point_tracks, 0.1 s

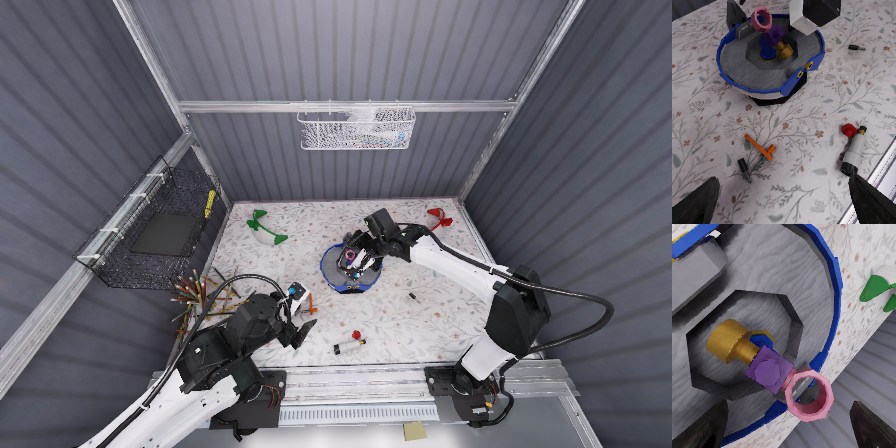R 69 101 761, -47 27 84, -70 -70 -17, 88. L -94 234 604, 54 -2 84, 72 53 -45, 89. Camera 792, -1 -64 -77
0: (378.3, 247.4, 0.660)
1: (366.9, 264.2, 0.770)
2: (345.4, 242.9, 0.752)
10: (265.7, 328.7, 0.502)
11: (315.0, 325.0, 0.579)
12: (288.7, 296.7, 0.628)

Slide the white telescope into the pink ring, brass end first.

0: (379.1, 247.8, 0.661)
1: (369.5, 265.6, 0.770)
2: (347.0, 244.7, 0.757)
10: (266.7, 327.1, 0.504)
11: (315.6, 322.9, 0.582)
12: (288.6, 295.1, 0.630)
